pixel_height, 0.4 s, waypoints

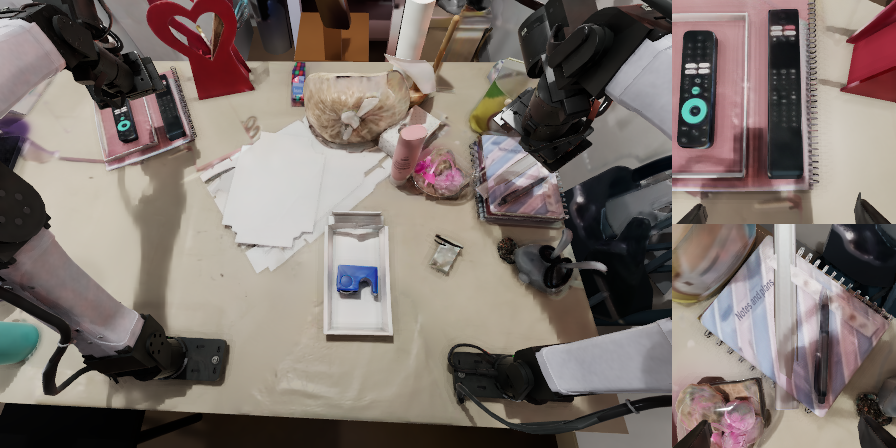R 330 399 306, 41 88 25, 54 -1 -84, 80. L -426 425 473, -24 82 52, 91 0 42, 79. Camera 580, -2 93 37, 100 2 0

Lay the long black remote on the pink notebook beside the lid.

R531144181500501501501 L141093153500498500501
